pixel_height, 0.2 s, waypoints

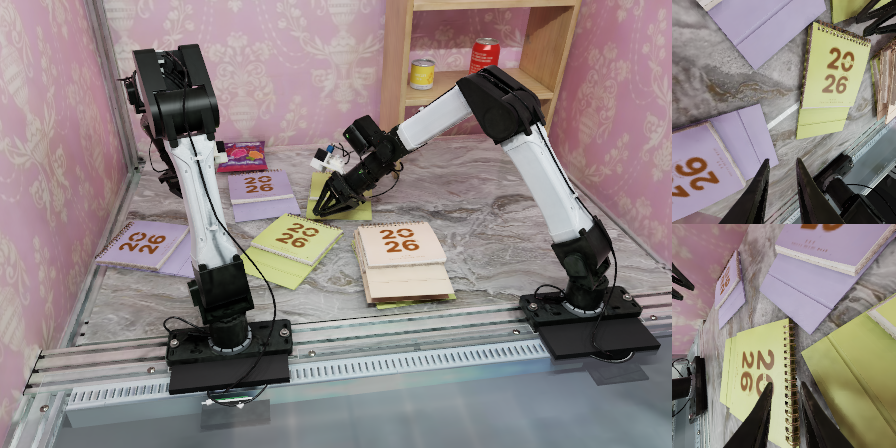R -30 619 990, -75 64 -12, 40 60 69, 29. L -258 549 905, 38 93 -5, 85 -37 -37, 28. Camera 657, 0 55 83, 100 0 0

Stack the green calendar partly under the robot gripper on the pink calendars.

R323218020500498498501 L207203108500500500501
